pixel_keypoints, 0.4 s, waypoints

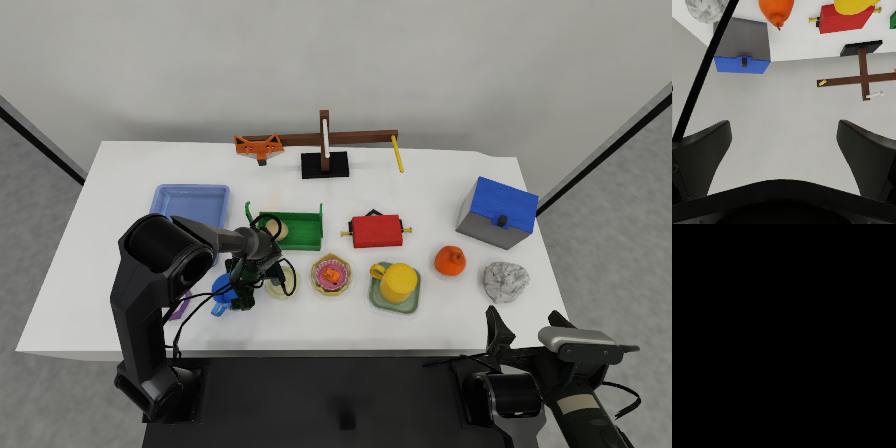R 306 152 531, 1 -59 81, -99 -9 -5, 99. L -256 168 818, -50 53 68, -30 -85 44, 73. Camera 859, 2 -46 -89

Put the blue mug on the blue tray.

R728750500 L412566483395584475398613497
